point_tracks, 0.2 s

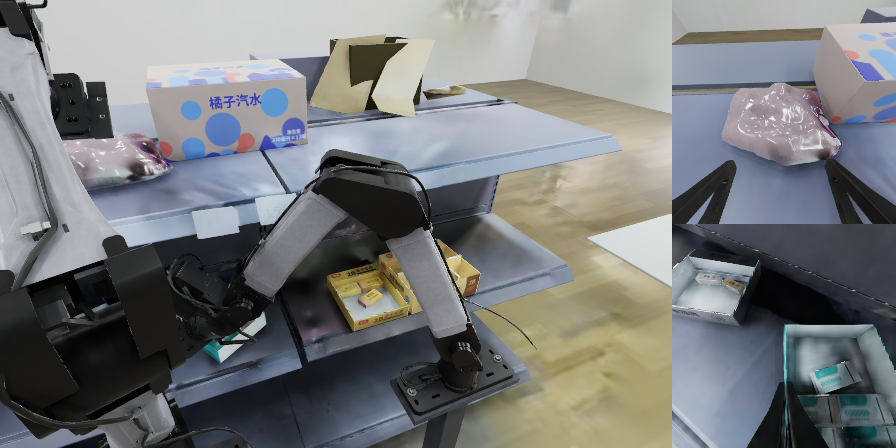R -279 197 714, -59 30 75, 60 -47 65, 3. L -357 -125 492, -31 3 95, 93 -16 31, 92. Camera 583, 0 -85 -52
0: (209.0, 321.9, 0.624)
1: (182.2, 332.8, 0.706)
2: (192.6, 324.9, 0.721)
10: (15.4, 94.4, 0.378)
11: (109.1, 123.7, 0.510)
12: (8.4, 131.0, 0.474)

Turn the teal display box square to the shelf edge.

0: (207.8, 321.1, 0.623)
1: (180.7, 330.5, 0.706)
2: (189.9, 323.8, 0.719)
10: (15.4, 94.2, 0.378)
11: (109.0, 123.5, 0.510)
12: (8.3, 130.8, 0.474)
